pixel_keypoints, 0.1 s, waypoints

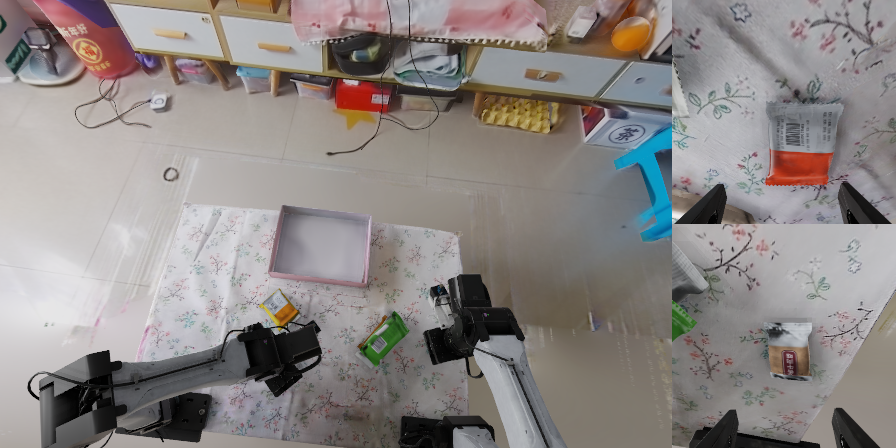R 239 268 804, -1 44 90, 98 -19 10, 64. L -132 313 821, -3 42 91, 62 72 -31, 75. Camera 920, 2 -41 -91

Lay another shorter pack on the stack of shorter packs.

R625671530588689527627674528 L441706510460742506436682511
